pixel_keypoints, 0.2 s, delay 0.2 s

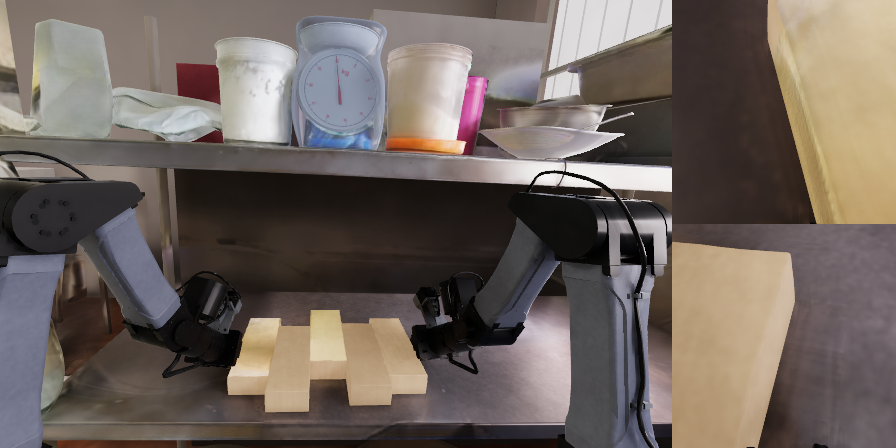R 186 279 732, -31 44 84, 95 7 31, 25. L -226 283 695, 15 51 85, 98 -1 -17, 22. Camera 441, 4 -98 -20

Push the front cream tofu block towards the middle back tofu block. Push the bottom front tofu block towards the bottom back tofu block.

R617666498578677501592676498 L364673504401688506386686505
